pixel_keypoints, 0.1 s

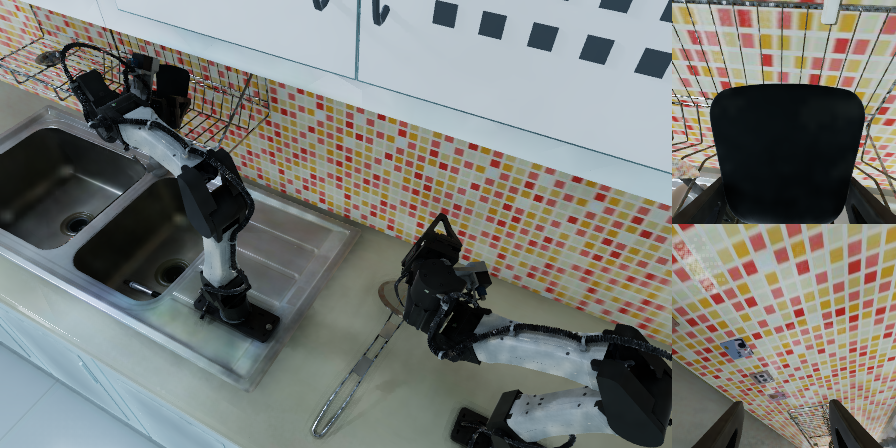R 180 9 931, 24 -75 62, -29 55 78, 59. L -360 -272 1104, 38 -49 79, 92 27 -28, 80. Camera 994, 0 -67 -74

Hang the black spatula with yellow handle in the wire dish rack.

R590588500609489497587526502 L298340500358321498314306502
